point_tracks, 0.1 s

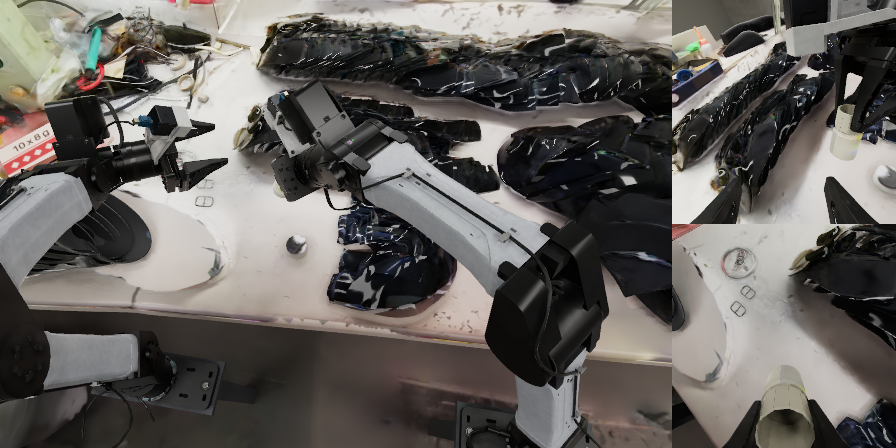R -77 -81 686, -47 2 88, 79 -43 43, 34. L -198 -127 668, 86 -28 43, 38 91 -16, 61. Camera 750, -2 -42 -91
0: (320.9, 165.1, 0.580)
1: (275.5, 181.6, 0.674)
2: (302.8, 169.3, 0.697)
10: (134.5, 161.4, 0.617)
11: (222.2, 167.5, 0.661)
12: (205.5, 123.3, 0.674)

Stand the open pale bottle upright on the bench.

0: (301.2, 176.9, 0.627)
1: (289.0, 197.9, 0.740)
2: (298.4, 192.5, 0.745)
10: (111.6, 155.4, 0.613)
11: (200.5, 154.0, 0.666)
12: (177.4, 113.5, 0.680)
